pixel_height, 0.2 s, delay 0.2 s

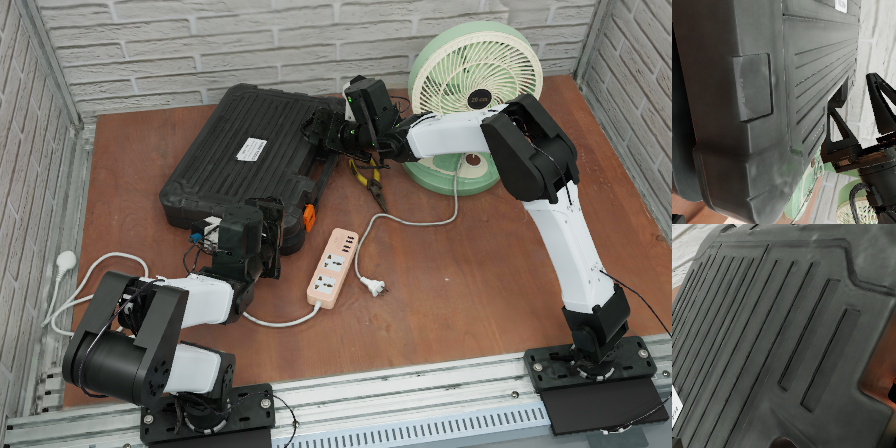R -20 891 957, -58 55 60, 78 60 20, 89. L -106 884 727, 22 42 88, 10 -91 41, 89. Camera 993, 0 77 64, 100 0 0

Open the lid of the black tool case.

R313112168506494508499 L273225110500500500500
